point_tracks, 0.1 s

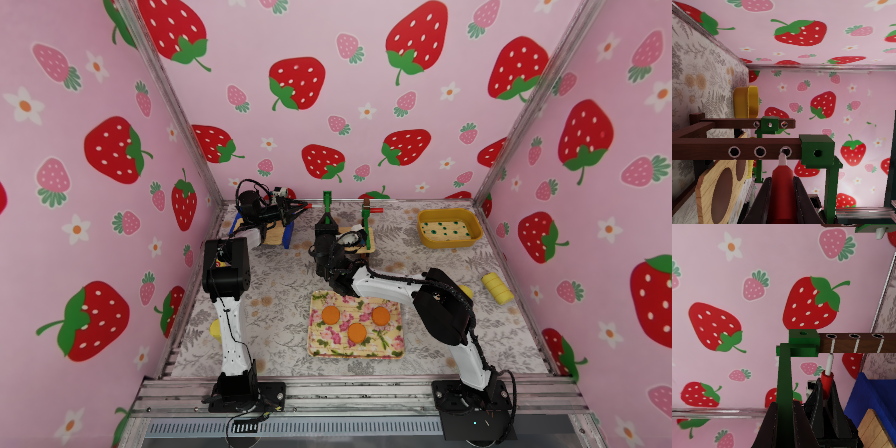R -27 -21 837, -1 -77 63, -1 63 77, 12. L -112 -62 955, 95 -24 20, 0 -64 -77, 16. Camera 893, 0 -64 -77
0: (326.8, 249.9, 0.761)
1: (327.1, 213.9, 0.825)
2: (327.3, 220.6, 0.850)
10: (269.7, 214.3, 0.931)
11: (303.4, 202.6, 0.941)
12: (304.4, 209.8, 0.969)

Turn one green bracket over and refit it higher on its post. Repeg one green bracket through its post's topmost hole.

0: (326.4, 254.4, 0.783)
1: (326.6, 221.0, 0.854)
2: (327.0, 225.2, 0.869)
10: (269.7, 214.3, 0.931)
11: (303.7, 204.3, 0.947)
12: (304.2, 208.2, 0.963)
